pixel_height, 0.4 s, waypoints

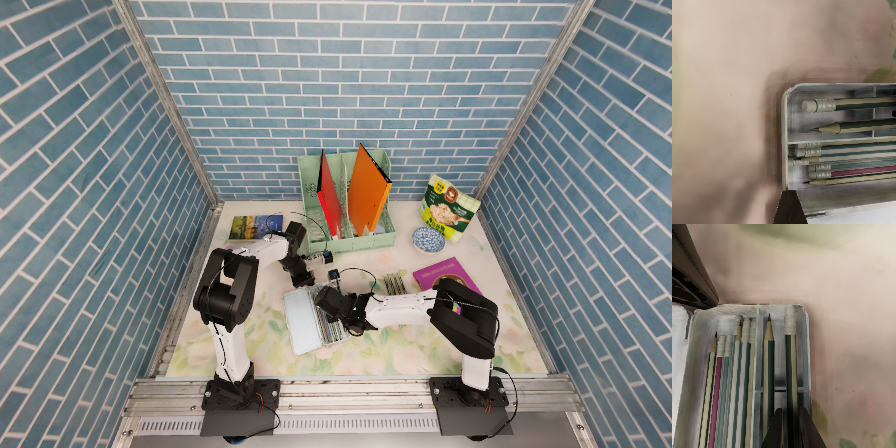R 10 849 377, -20 78 59, 95 0 32, 11. L -74 845 440, 39 92 -5, 31 -18 -93, 0. Camera 885, 1 77 64, 100 -1 0

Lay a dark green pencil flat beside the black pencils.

R336301035500500500489 L311285029498500502500
